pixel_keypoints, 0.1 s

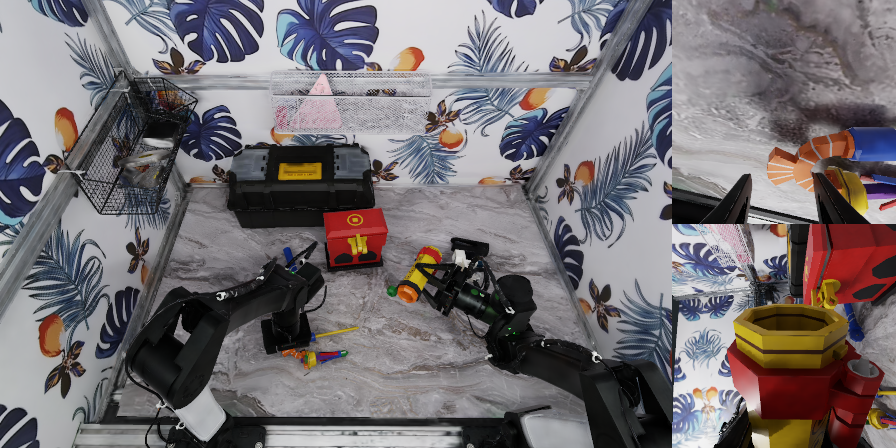R 179 107 796, -83 -42 36, -3 70 72, 41. L -115 291 866, -8 73 68, 96 -13 24, 47. Camera 900, 0 -63 -78

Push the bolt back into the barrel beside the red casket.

R637616500584570519583579482 L452646512468681515437690514
